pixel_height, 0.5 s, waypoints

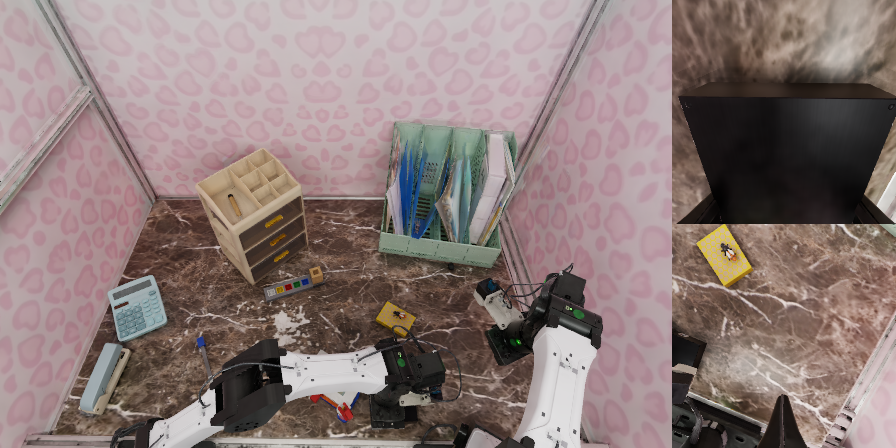R 314 740 296, -13 94 31, 92 0 40, 0. L 94 897 215, 0 100 0, 2 0 -100, 77. Camera 912, -1 77 63, 100 1 0

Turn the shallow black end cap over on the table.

R494340172500500500500 L384399056500500500485
